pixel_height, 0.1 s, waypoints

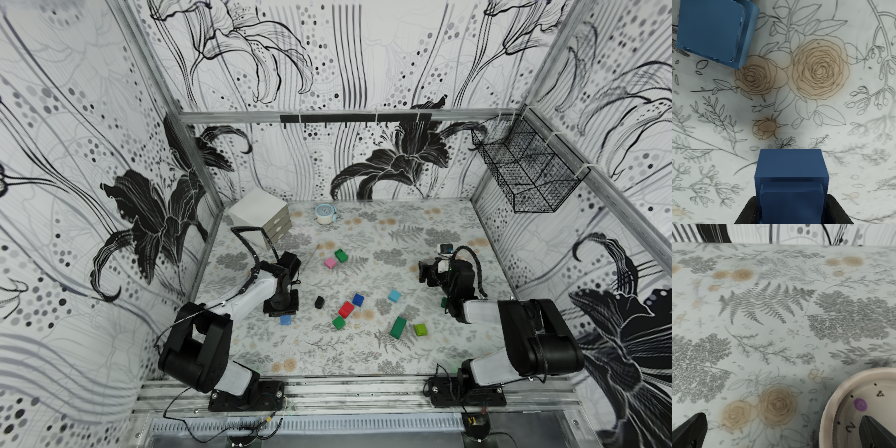R 335 826 497, -8 48 88, 100 3 8, 91. L -168 848 333, 0 100 -1, 99 0 10, 31. Camera 906, -1 77 64, 100 1 0

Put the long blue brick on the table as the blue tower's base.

R434264080 L285314030503508500469
